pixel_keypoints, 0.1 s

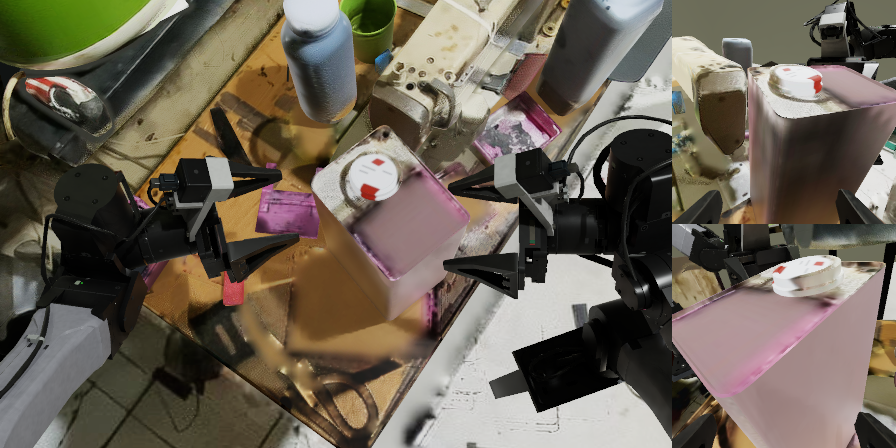R 129 1 688, -96 -1 27, 14 -87 48, 89. L -61 -18 690, 96 -23 14, 26 88 -39, 74. Camera 853, -6 -30 -95

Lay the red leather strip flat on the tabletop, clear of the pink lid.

R741466503631563476616407454 L329544510450540543420453551
